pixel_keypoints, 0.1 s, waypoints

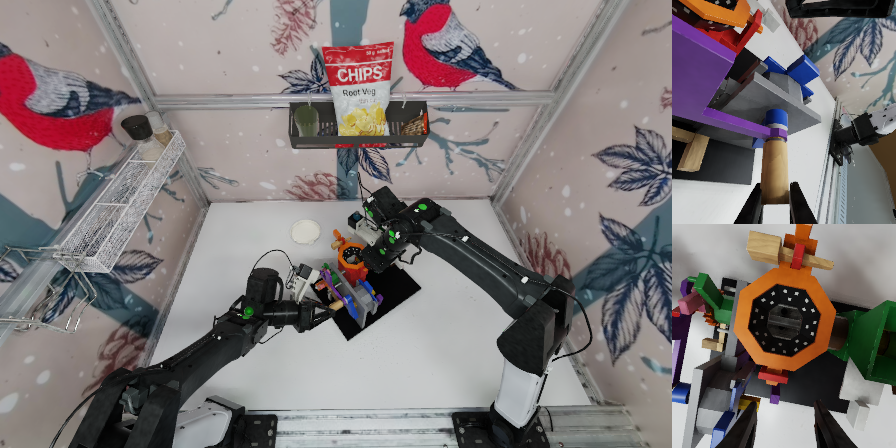R 95 92 730, -24 43 87, 70 -54 46, 41. L -20 218 699, 91 10 40, 40 0 -91, 17. Camera 798, -1 -65 -76

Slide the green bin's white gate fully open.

R556527500528564497544541503 L444631514493631523489628500
